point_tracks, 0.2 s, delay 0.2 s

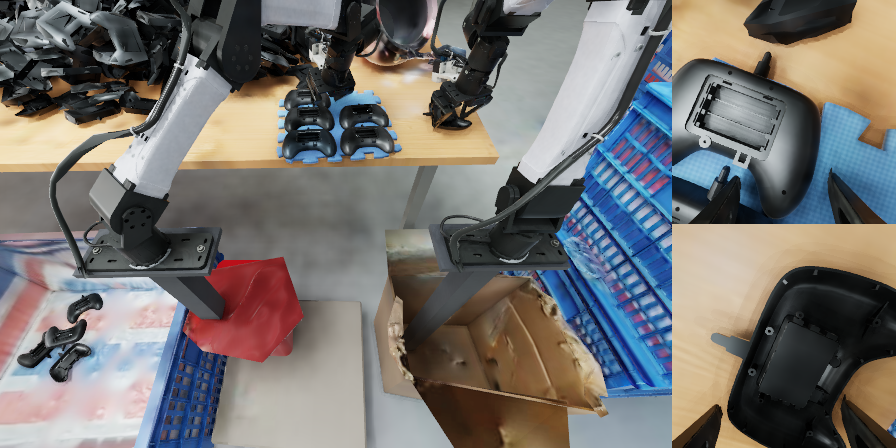R 287 -266 687, -7 44 90, 91 -33 23, 83. L -29 -334 732, -24 16 96, 89 -35 28, 60. Camera 418, 1 -59 -81
0: (474.7, 74.1, 0.579)
1: (432.8, 123.5, 0.675)
2: (466.3, 113.6, 0.699)
10: (335.8, 67.7, 0.617)
11: (338.4, 96.1, 0.744)
12: (311.4, 102.7, 0.721)

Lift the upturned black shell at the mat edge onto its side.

0: (474.7, 74.5, 0.580)
1: (435.8, 123.0, 0.677)
2: (463.5, 114.8, 0.697)
10: (335.8, 67.7, 0.617)
11: (338.5, 96.1, 0.744)
12: (311.2, 102.8, 0.721)
